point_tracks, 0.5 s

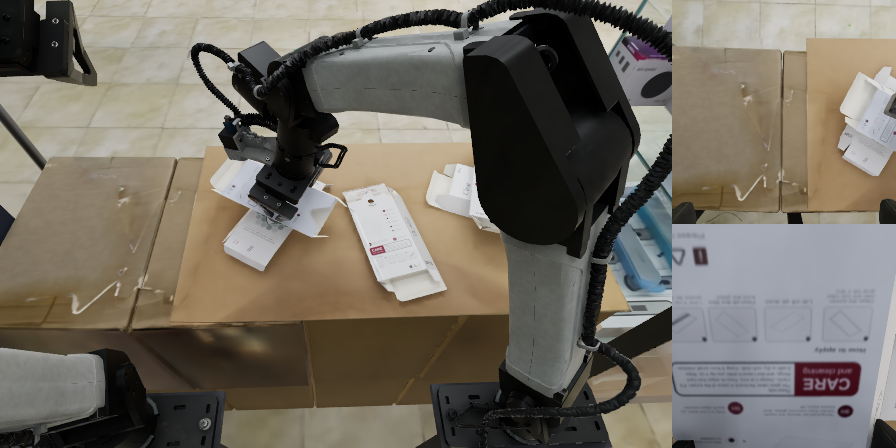R -75 -43 614, -21 46 86, 43 -75 50, 82. L -296 -147 389, -2 12 99, 100 -5 2, 94. Camera 550, 2 -58 -82
0: (297.6, 148.9, 0.510)
1: (271.6, 221.1, 0.588)
2: (303.7, 174.5, 0.639)
10: (-91.4, -9.8, 0.270)
11: (95.6, 73.7, 0.390)
12: (-21.1, 78.1, 0.388)

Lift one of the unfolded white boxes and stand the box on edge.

0: (331.2, 137.8, 0.478)
1: (279.0, 191.6, 0.565)
2: (302.8, 137.3, 0.597)
